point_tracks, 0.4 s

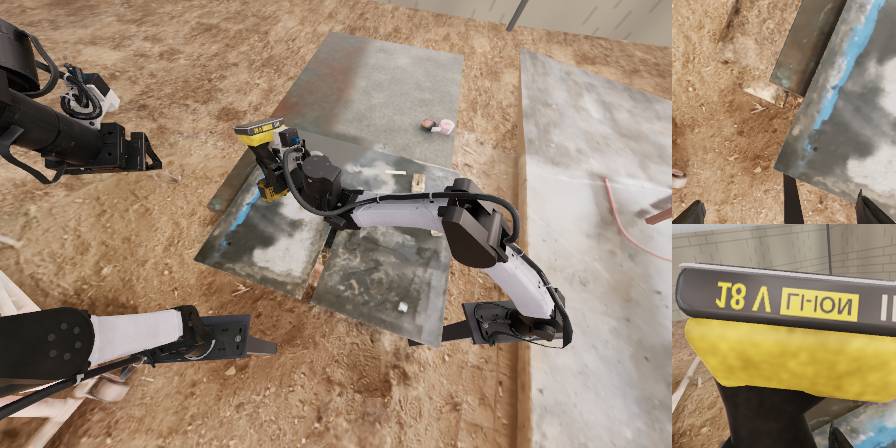R -167 -165 584, -73 -62 29, 66 -55 52, 44. L -369 -106 429, -5 7 100, 100 -7 5, 82. Camera 648, 2 -49 -87
0: (301.9, 184.4, 0.550)
1: (257.1, 161.8, 0.568)
2: (278.0, 151.5, 0.601)
10: (56.2, 136.1, 0.310)
11: (160.3, 163.5, 0.432)
12: (101.3, 166.9, 0.427)

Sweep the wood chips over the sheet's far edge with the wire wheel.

0: (304.3, 195.3, 0.586)
1: (268.8, 170.4, 0.616)
2: (275.0, 167.2, 0.626)
10: (56.2, 136.1, 0.310)
11: (160.4, 163.5, 0.432)
12: (101.2, 167.0, 0.427)
